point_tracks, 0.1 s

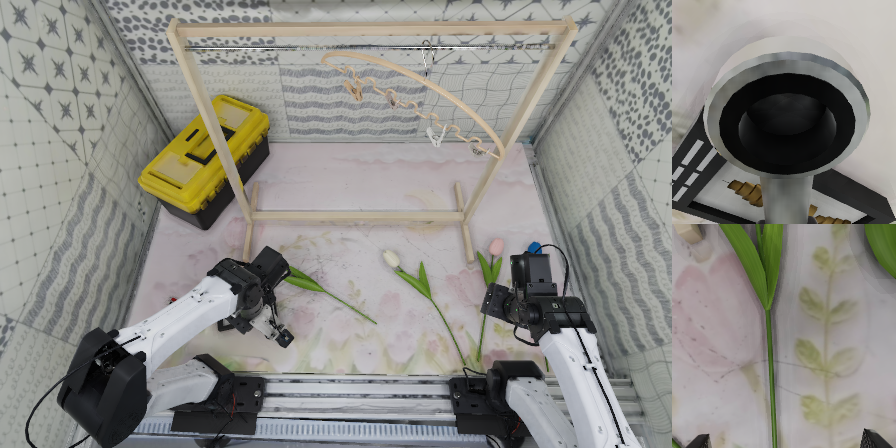R 372 179 835, 16 15 98, 93 31 -20, 69. L -196 209 882, -15 40 90, -63 67 -40, 16. Camera 921, -1 -51 -86
0: (522.6, 309.0, 0.718)
1: (484.7, 298.4, 0.843)
2: (525.8, 312.7, 0.826)
10: (248.6, 302.6, 0.773)
11: (246.2, 319.7, 0.874)
12: (257.4, 307.9, 0.889)

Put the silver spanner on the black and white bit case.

0: (522.7, 309.0, 0.718)
1: (484.7, 298.4, 0.843)
2: (525.9, 312.8, 0.826)
10: (250.6, 304.0, 0.786)
11: (250.8, 317.5, 0.891)
12: (256.8, 311.0, 0.899)
